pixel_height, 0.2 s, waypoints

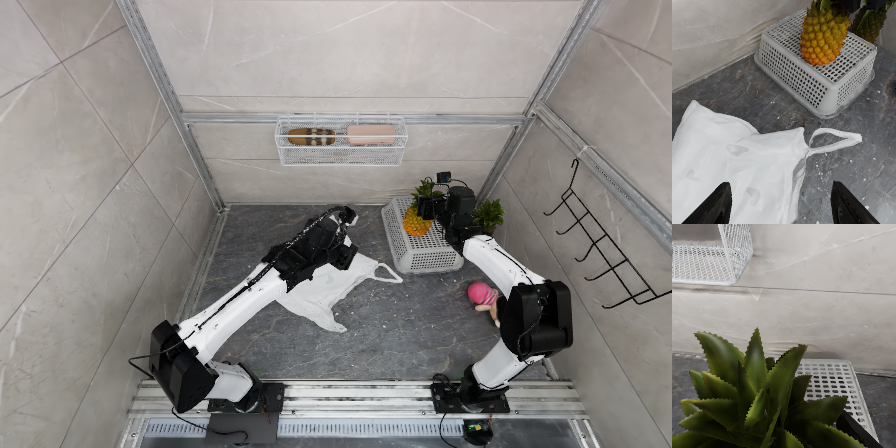R 309 626 646, -11 33 94, 99 0 12, 69. L 33 611 447, 50 58 64, 78 1 -62, 62. Camera 897, 0 76 65, 100 -1 0

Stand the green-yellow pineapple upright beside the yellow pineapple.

R432199283499500500501 L346244286500500500501
